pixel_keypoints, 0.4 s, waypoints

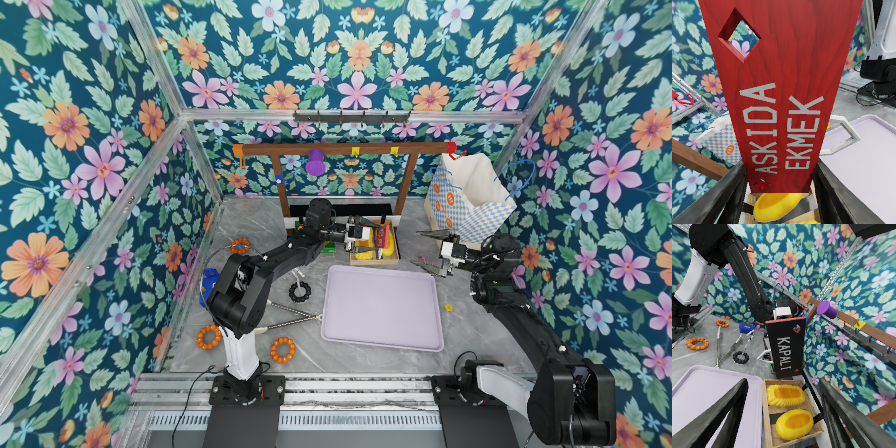R 212 62 712, -96 -22 17, 24 -96 14, 75. L 118 39 791, 99 12 1, -12 99 -10, 60. Camera 901, 1 -63 -78

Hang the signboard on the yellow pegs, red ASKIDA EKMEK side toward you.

R648575456591569504607523532 L500501430538510506536474482
